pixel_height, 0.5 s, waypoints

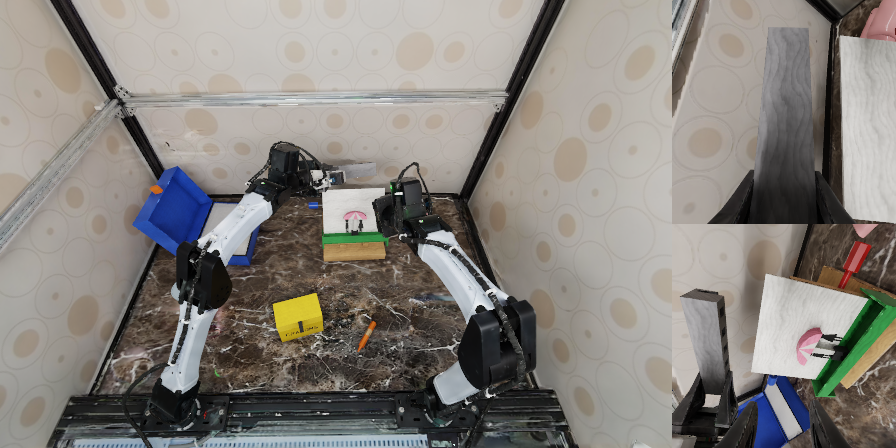R 118 631 572, -26 59 77, 25 81 -54, 38. L -20 616 702, 67 36 65, 10 82 -56, 39. Camera 897, 0 77 64, 100 0 0

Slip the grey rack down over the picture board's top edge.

R378210265500500500499 L336178267505510504489
